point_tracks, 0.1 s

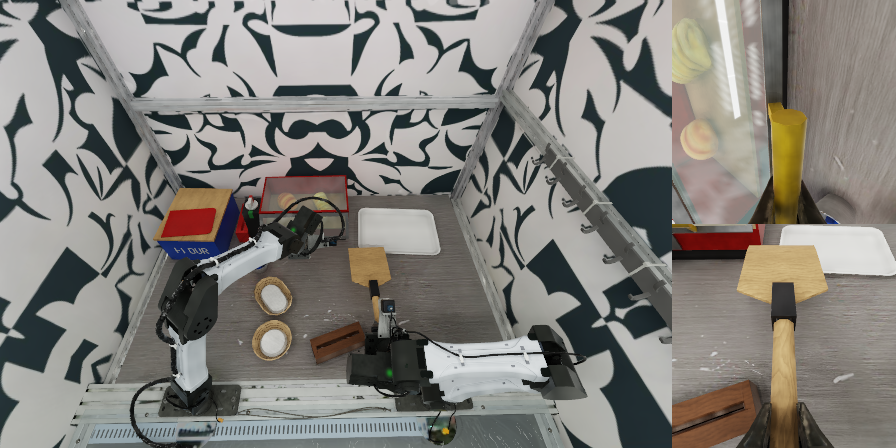R 115 266 748, -4 -23 97, 100 -2 4, 19. L -114 56 936, -3 2 100, 2 100 -2, 13. Camera 884, 0 -63 -78
0: (390.3, 356.3, 0.631)
1: (372.5, 325.5, 0.747)
2: (387.2, 325.1, 0.749)
10: (297.3, 242.6, 0.816)
11: (301.3, 246.1, 0.935)
12: (301.1, 235.9, 0.936)

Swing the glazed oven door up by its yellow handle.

0: (391.0, 355.0, 0.630)
1: (377.3, 321.4, 0.744)
2: (384.9, 321.2, 0.745)
10: (295.1, 241.2, 0.803)
11: (299.8, 242.8, 0.923)
12: (299.7, 236.7, 0.923)
